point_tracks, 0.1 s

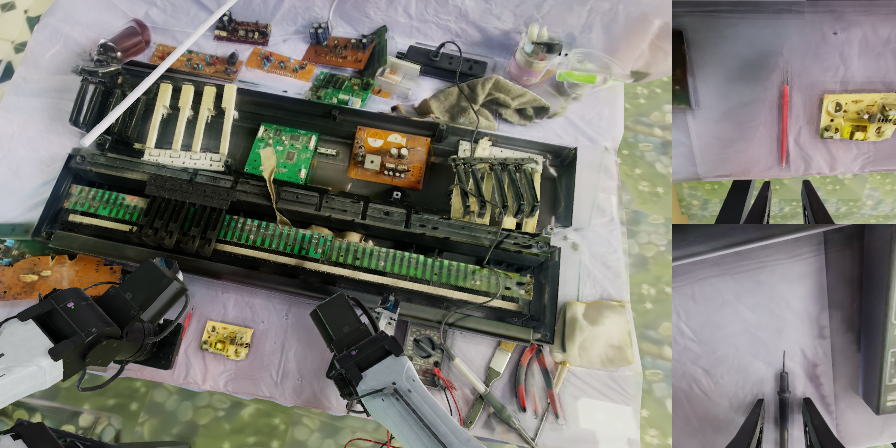R 48 238 786, 6 29 96, 92 36 -16, 29. L -266 183 744, 2 29 96, 98 19 -8, 23. Camera 828, 0 -40 -92
0: (365.6, 369.5, 0.671)
1: (351.8, 363.6, 0.790)
2: (379.4, 375.7, 0.782)
10: (131.0, 337.6, 0.629)
11: (177.8, 345.2, 0.742)
12: (151.2, 339.3, 0.746)

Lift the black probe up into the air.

0: (364.8, 369.2, 0.671)
1: (359.2, 366.9, 0.787)
2: (370.6, 371.9, 0.783)
10: (131.0, 337.6, 0.629)
11: (177.8, 345.3, 0.742)
12: (151.2, 339.3, 0.746)
